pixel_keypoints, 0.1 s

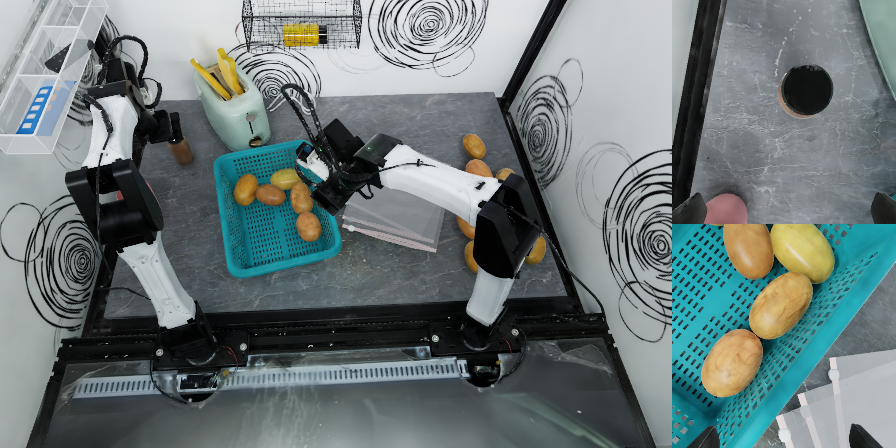R -15 -73 896, -33 16 93, 58 -74 33, 75. L -437 -208 958, -11 10 99, 97 -22 13, 91. Camera 901, 1 -49 -87

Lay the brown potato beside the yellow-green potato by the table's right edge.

R494425512463469506488420509 L305348500347368500300380500
